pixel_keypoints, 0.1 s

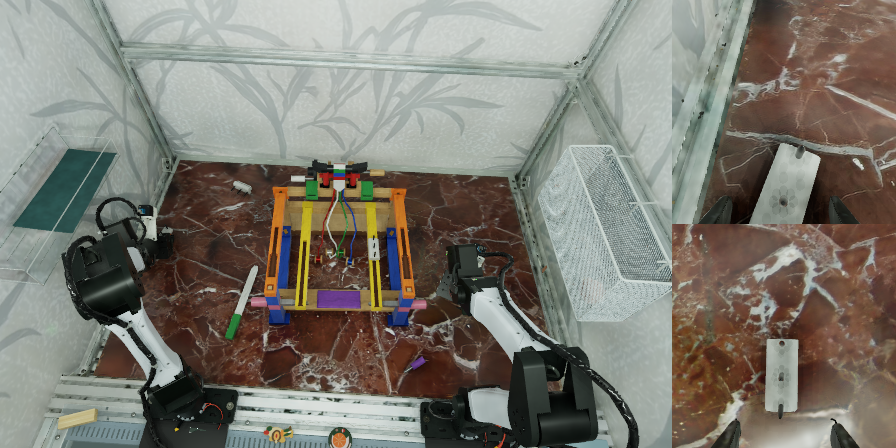R 307 164 986, 22 13 97, 89 38 -26, 50. L -499 42 1126, -4 -26 97, 100 -3 3, 54. Camera 967, 0 -57 -82

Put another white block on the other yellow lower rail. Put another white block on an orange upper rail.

R626600500608588501637608499 L311539506342518506313520505
